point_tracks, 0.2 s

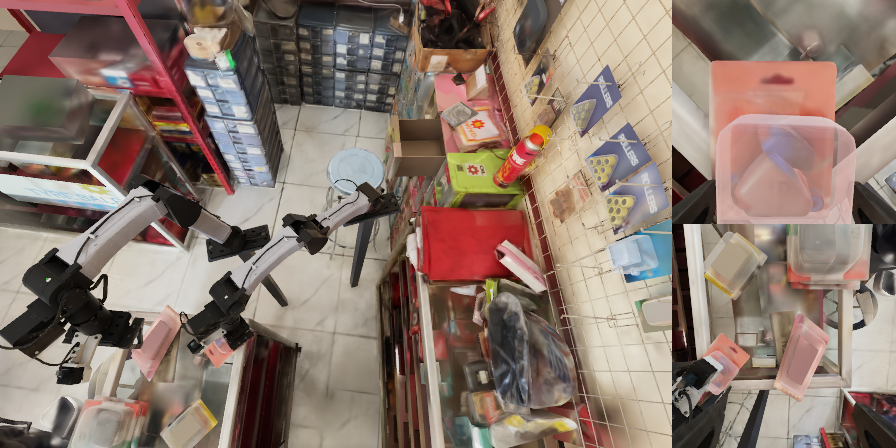R -490 265 735, -2 69 73, -100 -7 3, 92. L -311 314 956, -24 59 77, -70 -66 29, 91. Camera 1313, 0 -41 -91
0: (89.6, 316.2, 0.647)
1: (141.9, 344.1, 0.733)
2: (93.3, 339.9, 0.737)
10: (228.7, 315.9, 0.864)
11: (218.1, 317.4, 0.972)
12: (240.9, 345.9, 0.940)

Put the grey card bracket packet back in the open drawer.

0: (89.7, 316.2, 0.647)
1: (142.0, 344.1, 0.733)
2: (93.4, 339.8, 0.737)
10: (229.4, 310.3, 0.823)
11: (217.1, 313.2, 0.930)
12: (241.8, 342.8, 0.898)
